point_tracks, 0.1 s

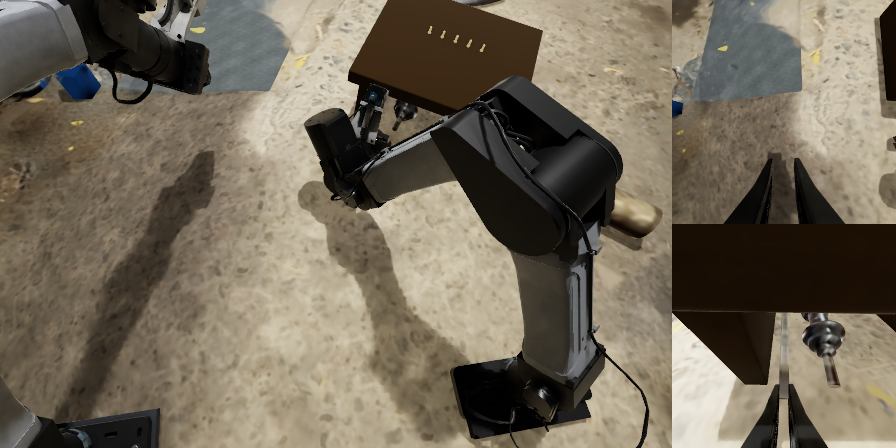R 68 -188 675, 32 -63 71, 92 37 -8, 11. L -222 -237 551, 10 -17 98, 96 28 -4, 23. Camera 745, 7 -40 -92
0: (353.7, 158.5, 0.590)
1: (363.4, 126.0, 0.676)
2: (378.1, 131.5, 0.674)
10: (151.8, 52.7, 0.433)
11: (211.0, 80.0, 0.550)
12: (185.7, 72.9, 0.552)

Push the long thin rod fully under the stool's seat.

0: (353.7, 158.4, 0.590)
1: (360.5, 124.9, 0.677)
2: (381.0, 132.6, 0.673)
10: (151.7, 52.7, 0.433)
11: (211.2, 80.1, 0.550)
12: (185.4, 72.8, 0.552)
